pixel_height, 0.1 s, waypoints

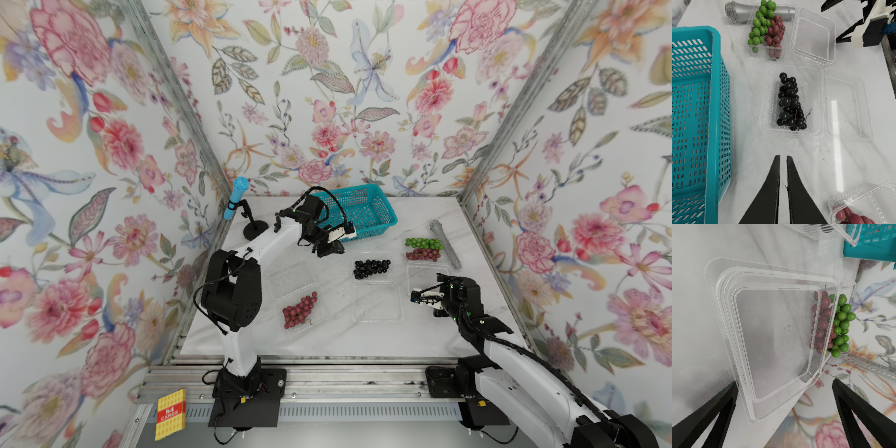R 352 735 320, 6 68 73, 5 -73 68, 92. L 18 657 427, 67 74 5, 9 -1 -100, 6. Camera 797, 0 77 64, 100 0 0

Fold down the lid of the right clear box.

R442283102501499499501 L341250140500500500501
